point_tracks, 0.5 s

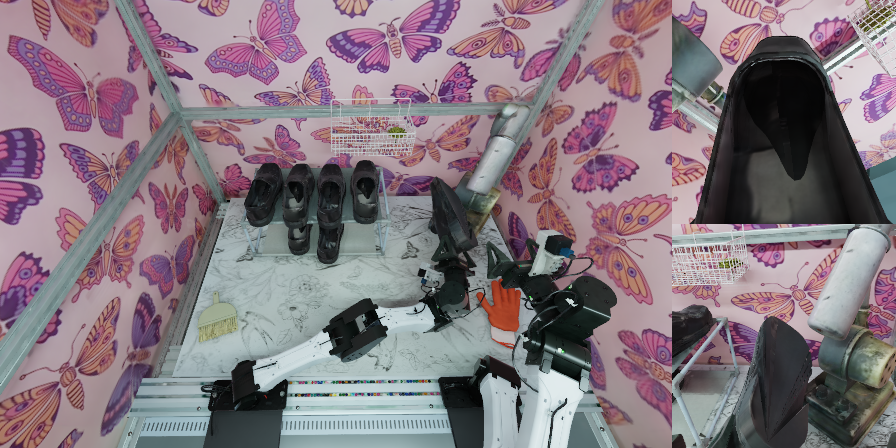R 393 48 626, -11 -74 67, 99 -7 8, 92. L 337 57 808, 10 -88 46, -79 -35 -51, 69. Camera 868, -1 -64 -77
0: (542.6, 293.6, 0.547)
1: (486.9, 247.3, 0.622)
2: (533.8, 243.6, 0.631)
10: (456.0, 284.3, 0.753)
11: (443.1, 238.7, 0.785)
12: (460.7, 248.4, 0.830)

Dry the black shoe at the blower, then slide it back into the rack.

0: (542.5, 293.6, 0.547)
1: (486.8, 247.3, 0.622)
2: (533.8, 243.6, 0.631)
10: (456.9, 287.8, 0.764)
11: (450.9, 245.0, 0.808)
12: (459.6, 250.9, 0.832)
